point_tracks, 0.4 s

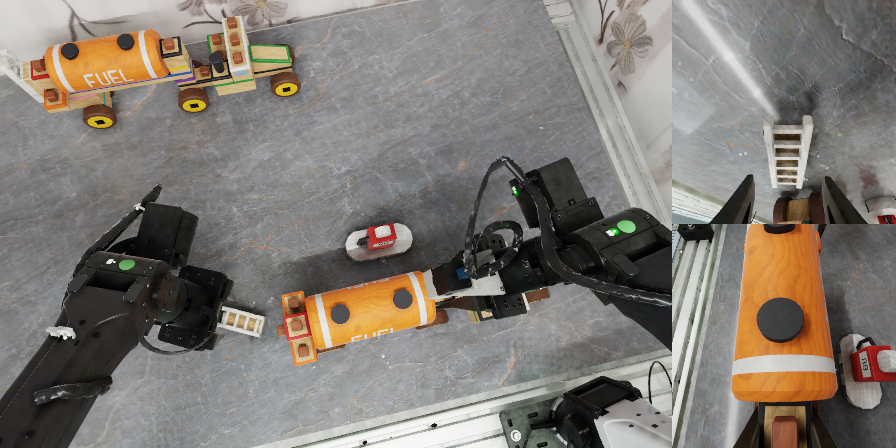R 141 90 630, -69 35 64, -21 -94 28, 31. L -166 134 697, 25 31 92, 24 -94 25, 50. Camera 759, 0 -27 -96
0: (528.9, 265.5, 0.553)
1: (448.3, 311.0, 0.623)
2: (437.8, 273.5, 0.637)
10: (176.7, 302.2, 0.587)
11: (229.5, 292.3, 0.706)
12: (214.9, 339.6, 0.688)

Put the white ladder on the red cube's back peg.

0: (528.9, 265.4, 0.553)
1: (445.1, 299.4, 0.627)
2: (440.9, 284.6, 0.633)
10: (180.6, 303.5, 0.597)
11: (232.2, 293.6, 0.716)
12: (217.7, 340.7, 0.698)
